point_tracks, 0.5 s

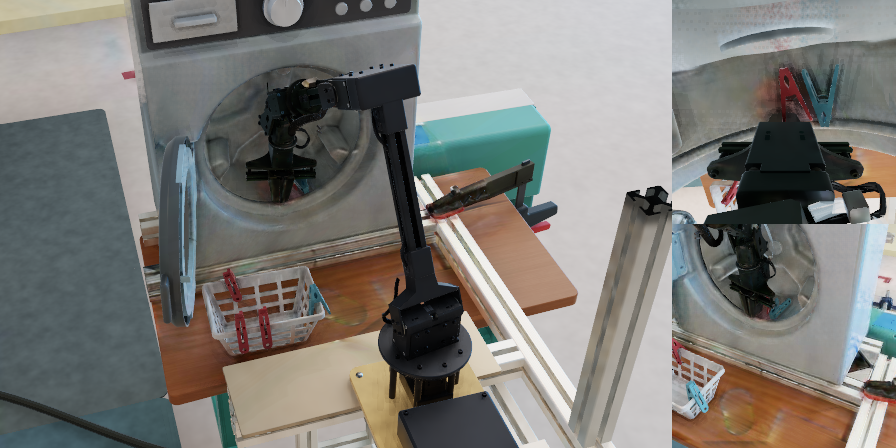R -82 -45 1317, -9 71 70, 98 -5 18, 2. Camera 915, 0 -77 -63
0: (283.5, 127.0, 1.233)
1: (271.4, 192.7, 1.315)
2: (286.9, 192.0, 1.319)

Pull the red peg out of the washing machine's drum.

0: (289.2, 120.2, 1.212)
1: (277.5, 187.9, 1.294)
2: (291.6, 187.1, 1.297)
